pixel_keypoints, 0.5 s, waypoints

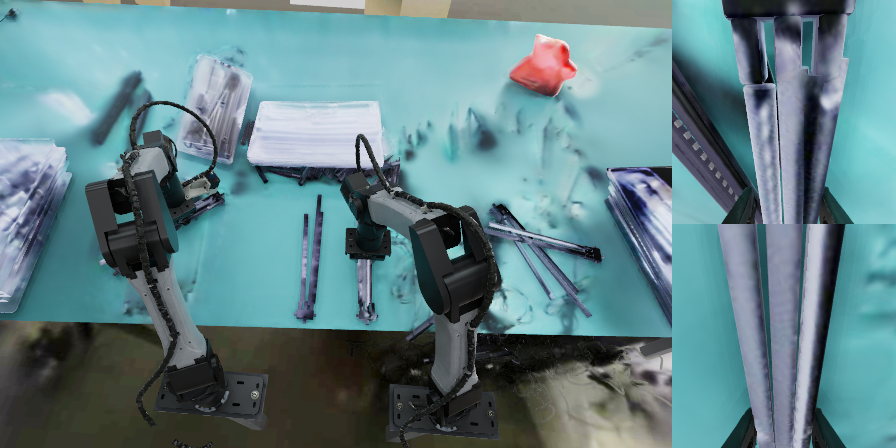R 69 84 951, -3 53 85, 100 4 0, 36. L -386 -22 992, -11 45 89, 62 73 -29, 41. Camera 869, 3 -52 -85

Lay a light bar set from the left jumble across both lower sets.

R534510487513547489545549489 L333446488347487496344479484
